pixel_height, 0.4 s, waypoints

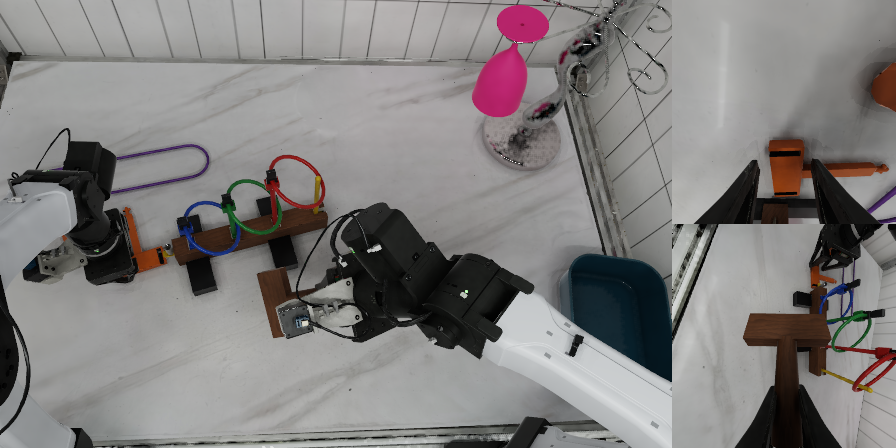R 30 666 212, -53 81 23, -27 -42 86, 20. L -291 824 305, 2 100 1, -36 0 93, 48. Camera 849, 6 90 42, 100 -6 0

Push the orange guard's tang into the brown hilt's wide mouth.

R326294183501499499489 L121262028502500500499
